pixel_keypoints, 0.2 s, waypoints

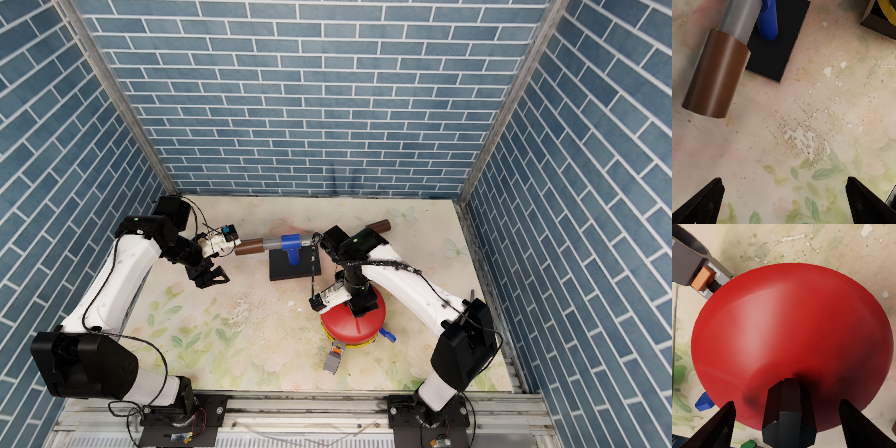R 48 199 781, 0 63 78, -39 -72 58, 74. L -307 112 794, 35 41 84, 51 67 -54, 86. Camera 899, 2 -62 -78

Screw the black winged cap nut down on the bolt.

R521580499527640497509589501 L349541500390589497377541503
